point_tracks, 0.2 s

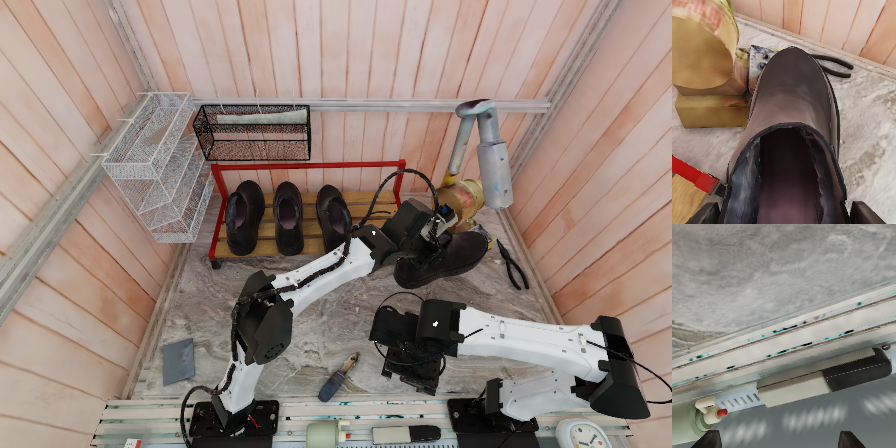R 148 341 680, -8 75 65, 93 29 -22, 60. L 242 53 775, 71 7 70, 49 66 -56, 67. Camera 871, 1 -64 -77
0: (418.1, 354.6, 0.601)
1: (386.2, 373.8, 0.689)
2: (422.4, 388.6, 0.671)
10: (406.9, 244.4, 0.691)
11: (445.9, 258.2, 0.750)
12: (422.4, 233.5, 0.799)

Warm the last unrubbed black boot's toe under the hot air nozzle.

0: (418.2, 354.5, 0.601)
1: (386.4, 373.8, 0.689)
2: (422.4, 388.4, 0.671)
10: (384.7, 241.7, 0.684)
11: (423.6, 255.2, 0.743)
12: (414.1, 240.6, 0.771)
